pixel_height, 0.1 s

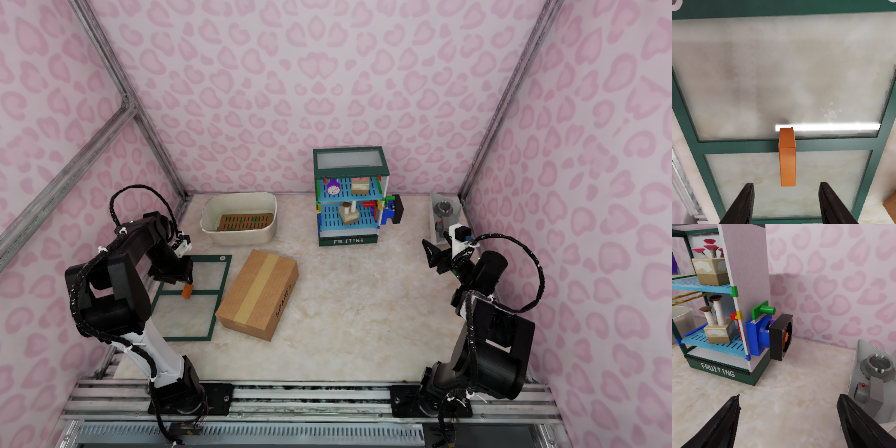R 294 691 522, -41 9 91, 91 1 41, 71. L -469 811 452, 0 100 -1, 100 0 -1, 47. Camera 880, 0 77 64, 100 0 0

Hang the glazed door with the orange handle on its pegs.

R436240189500500500501 L182281067500500500499
